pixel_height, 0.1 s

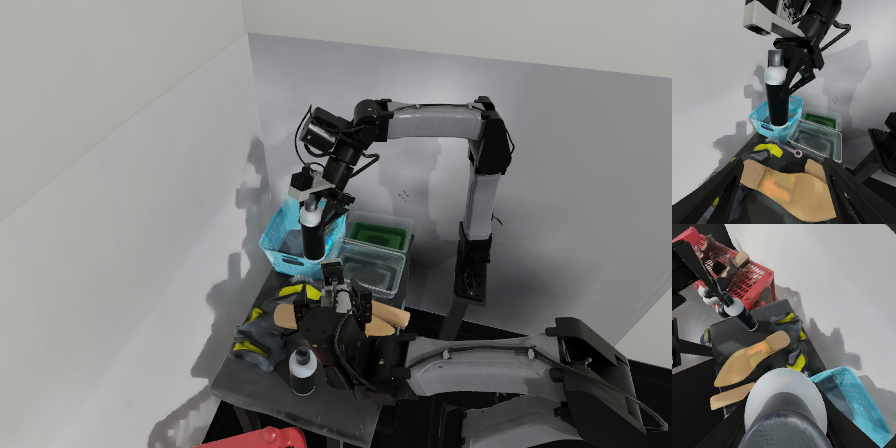R -49 568 600, -44 73 -52, -76 0 65, 47. L -11 586 448, -14 18 97, 99 -1 14, 85. Camera 821, 0 69 73, 100 0 0

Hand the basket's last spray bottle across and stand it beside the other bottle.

R319231260496480500457 L326287233500498500501
